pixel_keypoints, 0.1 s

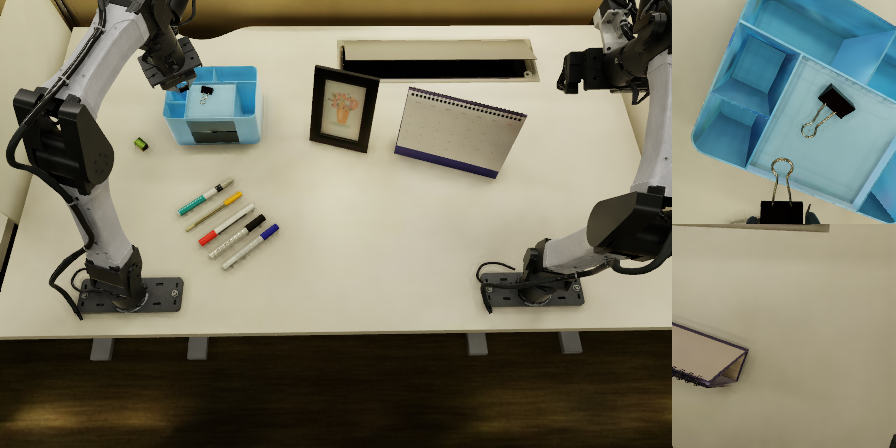R 436 -244 865, -1 -4 100, 100 -4 1, 92. L -306 -277 998, -3 22 97, 88 -46 13, 19. Camera 972, 1 -42 -91

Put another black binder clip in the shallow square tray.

R793260500719291500783288500 L344232499372276498355282503
